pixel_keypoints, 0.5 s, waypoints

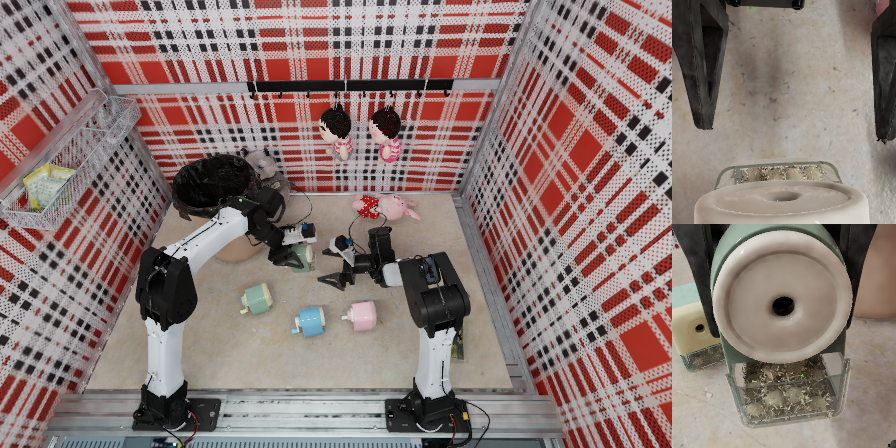R -33 122 938, -97 7 25, 12 -73 67, 94. L -103 95 922, 61 55 57, -4 74 -67, 58. Camera 900, -2 -64 -77

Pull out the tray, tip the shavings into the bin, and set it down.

R531556488487582488493534486 L435513495463563489468535482
